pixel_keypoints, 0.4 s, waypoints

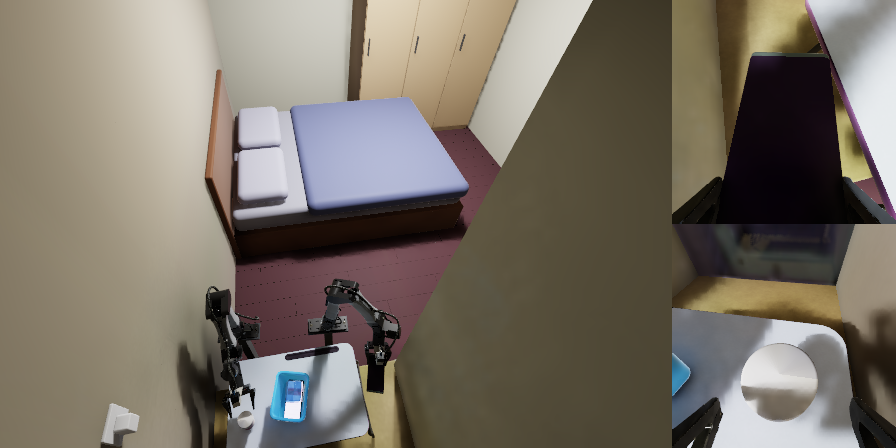R -398 790 1330, 29 93 -23, -94 24 -22, 92. L 195 663 1503, -7 99 8, -100 -7 1, 80. Camera 1604, 0 -67 -74

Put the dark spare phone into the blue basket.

R401733502422769502393786499 L543669490534706487551707484
